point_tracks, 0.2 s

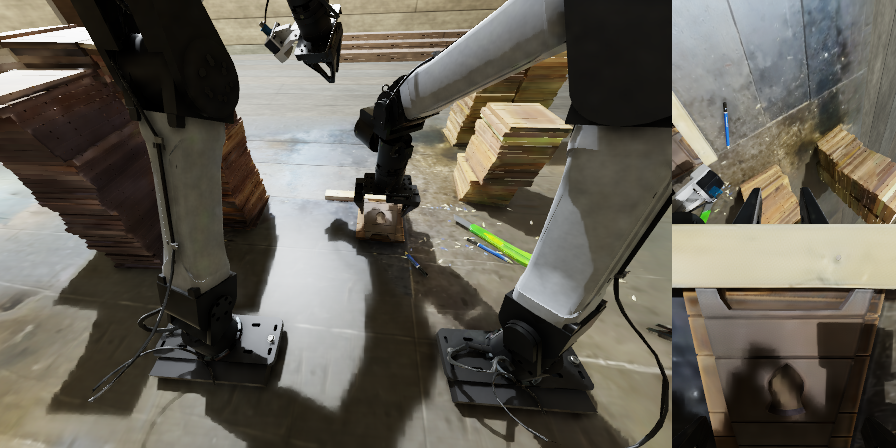R 114 -32 536, 4 63 78, 99 8 -12, 94. L -8 -328 470, 30 22 93, 26 -95 14, 25. Camera 418, -3 -68 -73
0: (390.1, 170.9, 0.442)
1: (359.3, 209.0, 0.542)
2: (406.3, 212.6, 0.529)
10: (309.4, 9.1, 0.358)
11: (334.9, 63.3, 0.473)
12: (329.4, 81.2, 0.467)

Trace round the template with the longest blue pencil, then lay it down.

0: (391.5, 174.0, 0.415)
1: (359.4, 209.3, 0.523)
2: (408.5, 212.8, 0.509)
10: (322.3, 29.4, 0.385)
11: (343.6, 79.0, 0.499)
12: (338.1, 95.1, 0.491)
